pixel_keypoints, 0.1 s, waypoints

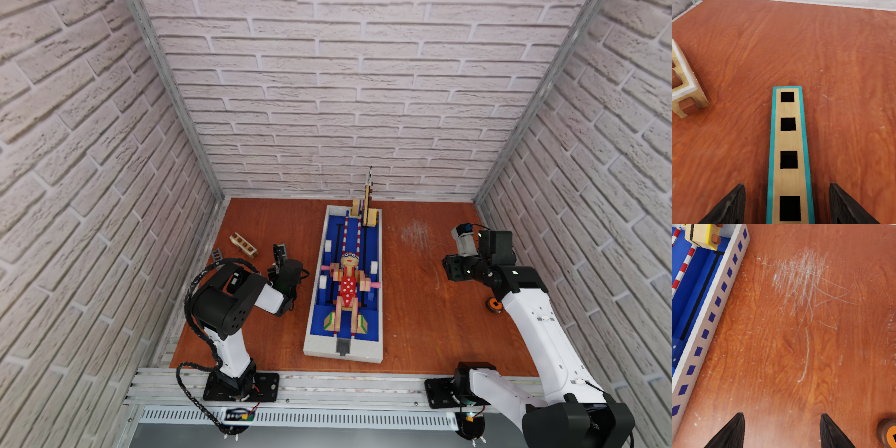R 338 111 785, -11 -1 99, 99 -11 10, 47. L -190 154 982, -23 -32 92, 96 -19 18, 57. Camera 890, 1 -63 -78

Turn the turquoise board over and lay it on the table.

R641568499604559499627555500 L450587514457559511439565514
